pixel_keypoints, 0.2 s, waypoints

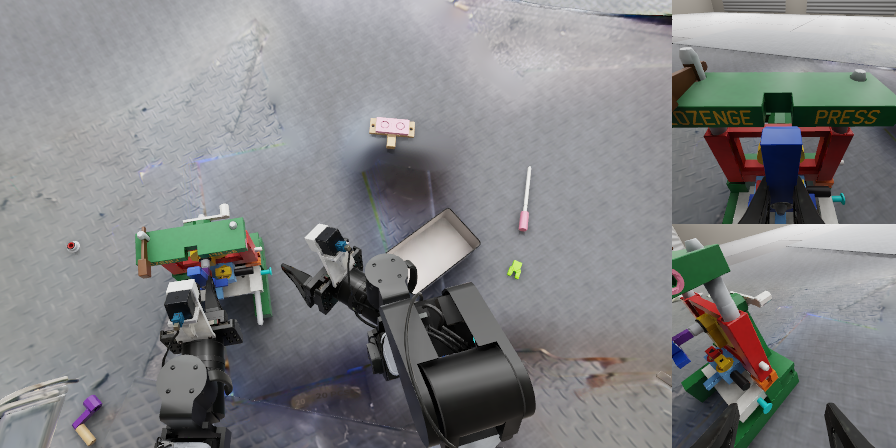R -58 53 758, -79 -42 45, 61 -65 46, 63. L -201 93 698, -16 -82 56, 99 -15 6, 17. Camera 875, 0 -36 -93

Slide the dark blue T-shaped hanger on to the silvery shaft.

R524601500450572501480524498 L367697504375582504361584505
